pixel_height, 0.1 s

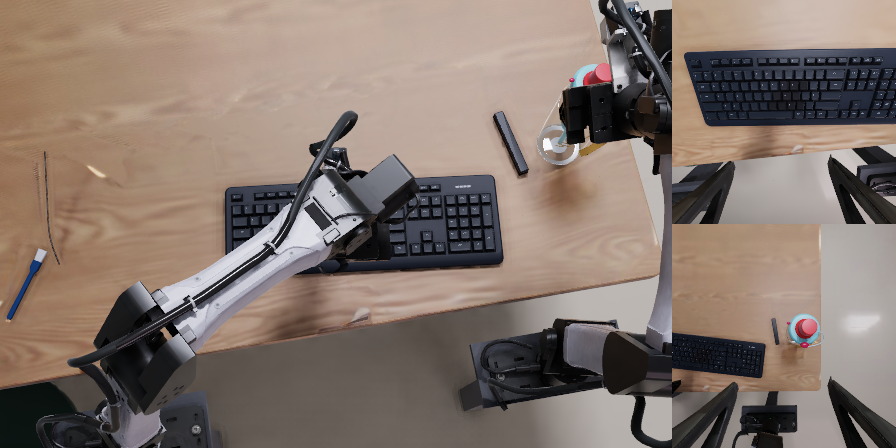R 320 874 410, -7 88 47, 99 -1 17, 92. L -4 1049 288, -2 99 16, 100 2 4, 91. Camera 1185, 0 96 29, 100 0 0

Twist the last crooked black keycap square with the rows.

R604106311500500500500 L331244140502499500501
